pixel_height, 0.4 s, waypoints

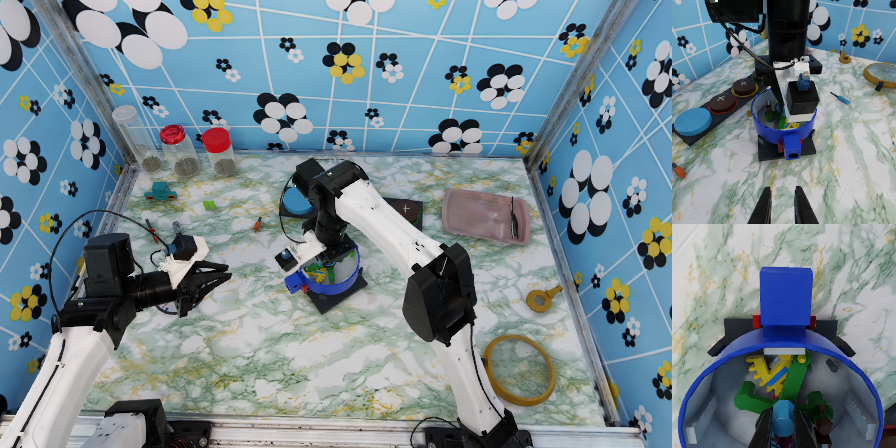R -22 769 434, -15 99 -6, -59 -4 81, 13. L -200 669 347, 84 34 43, 45 -1 -89, 15. Camera 884, 1 83 56, 100 -1 0

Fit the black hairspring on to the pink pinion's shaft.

R323261104499500499487 L223273215500500500499
